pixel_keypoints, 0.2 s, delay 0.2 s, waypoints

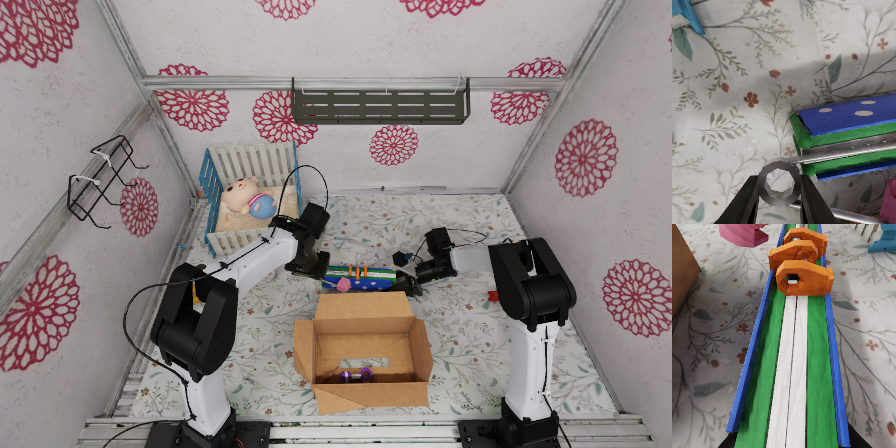R 146 170 875, -88 33 34, -4 -76 65, 43. L -61 129 826, 12 43 89, 97 16 -20, 29. Camera 803, -1 -64 -77

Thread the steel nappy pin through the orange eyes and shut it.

R591571500552601503549576497 L467548493479572497472570490
